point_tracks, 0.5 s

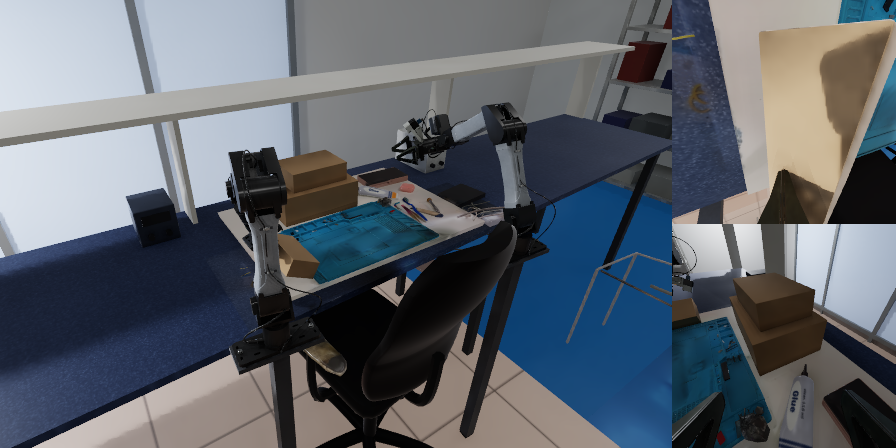R 229 -265 1535, -98 21 5, -6 -50 86, 91. L -175 87 1172, 32 73 61, 78 -57 26, 0. Camera 745, 0 -86 -51
0: (428.7, 146.0, 1.529)
1: (400.0, 158.6, 1.487)
2: (394.4, 148.1, 1.583)
10: (256.3, 223.9, 1.099)
11: (277.7, 252.3, 1.175)
12: (272.0, 256.4, 1.169)

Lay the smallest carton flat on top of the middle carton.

0: (428.7, 146.0, 1.529)
1: (400.0, 158.6, 1.487)
2: (394.3, 148.0, 1.583)
10: (282.0, 202.5, 1.118)
11: (294.0, 236.1, 1.189)
12: (288.0, 239.1, 1.181)
